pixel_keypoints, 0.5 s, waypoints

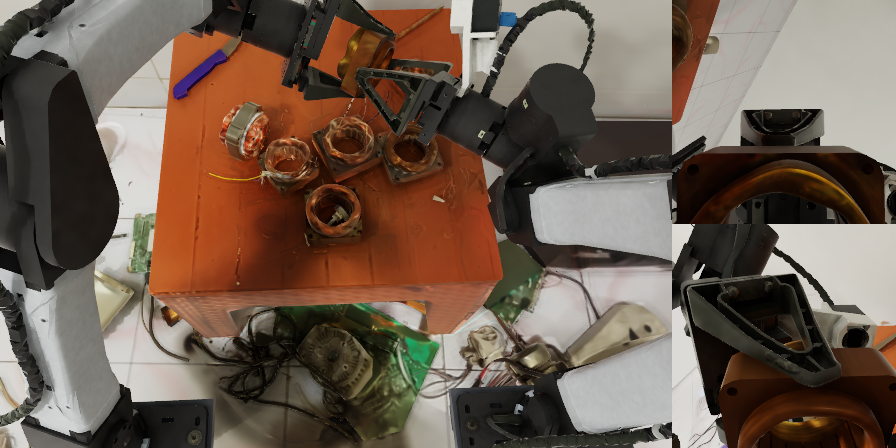R 50 -168 526, -85 -51 16, 39 -39 83, 93. L 38 -183 536, 92 26 30, 39 -75 -53, 71. Camera 615, 2 -37 -93

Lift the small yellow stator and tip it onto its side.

R627333507516265510548248501 L435199499546231517527293477
